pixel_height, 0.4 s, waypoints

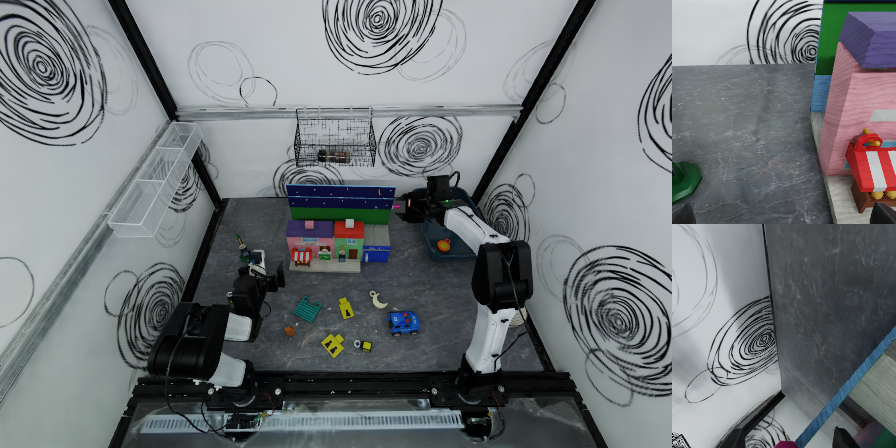R 224 710 669, -48 61 62, -1 71 -71, 45. L -227 780 477, 7 24 97, 100 -1 -7, 89. Camera 890, 0 77 64, 100 0 0

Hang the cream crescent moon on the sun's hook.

R416215201495503500501 L268264110
